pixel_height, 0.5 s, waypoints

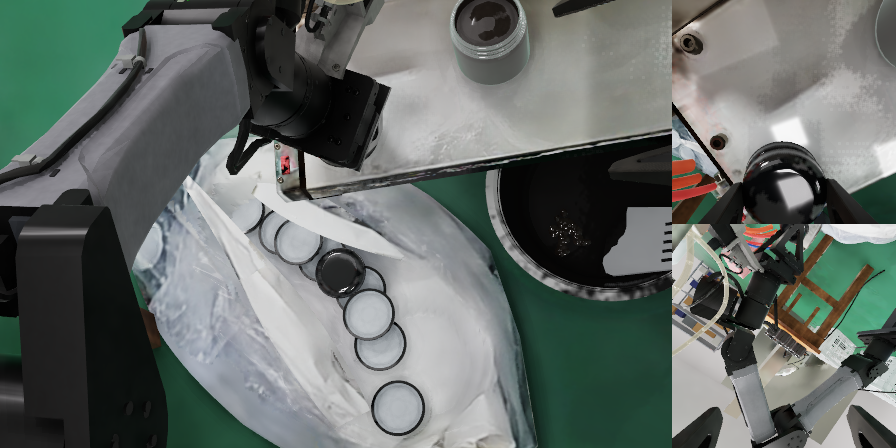R 31 459 219, -92 40 1, 25 60 -76, 90. L -170 678 317, 10 97 22, 90 0 -43, 58. Camera 1013, -24 92 31, 97 25 0

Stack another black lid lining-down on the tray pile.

R609085555500499500501 L336123341500501500522
